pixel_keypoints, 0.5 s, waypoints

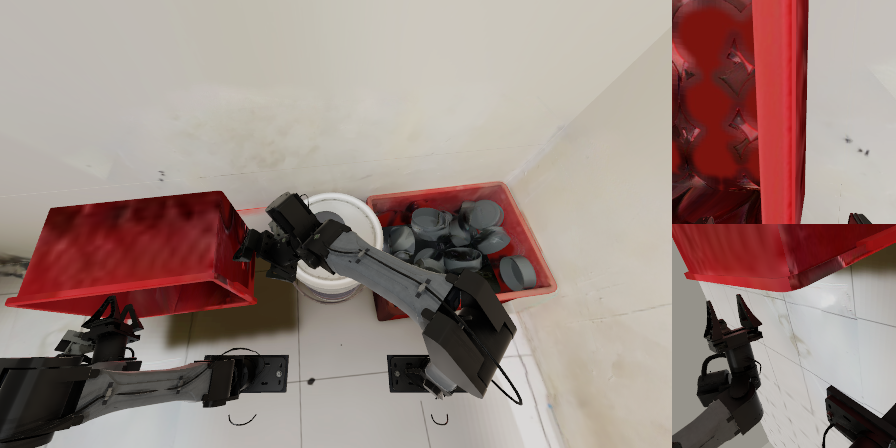R -187 95 582, -80 38 47, 60 51 62, 92. L -556 207 652, -29 -77 57, -2 -58 -81, 61. Camera 728, 0 -44 -90

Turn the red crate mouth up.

R456535500399546500438575500 L280663546279587550298602536
